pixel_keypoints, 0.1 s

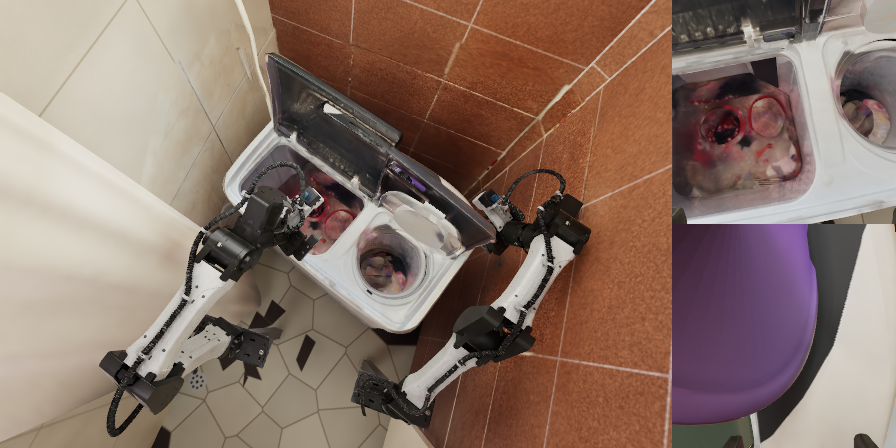R 361 8 874, -45 -13 89, 74 -62 28, 51. L -73 -4 787, 48 -18 86, 65 73 -21, 94. Camera 1392, 0 -28 -96

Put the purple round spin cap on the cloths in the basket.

R682515503631515502646491500 L435513500485527499452469501
